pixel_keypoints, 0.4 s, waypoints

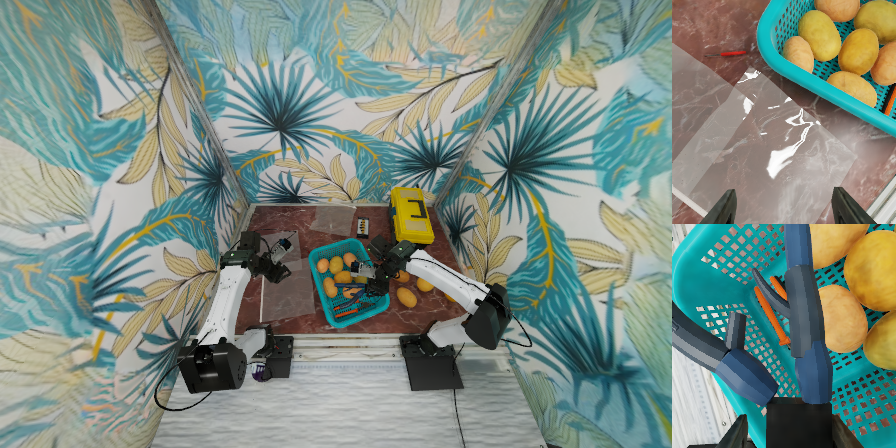R 128 248 753, -36 70 61, 23 -57 79, 47. L -202 173 770, 41 28 87, 74 46 -50, 57. Camera 905, 2 -62 -78

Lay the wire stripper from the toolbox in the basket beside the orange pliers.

R549575483531605502530598456 L426562500455576496441557504
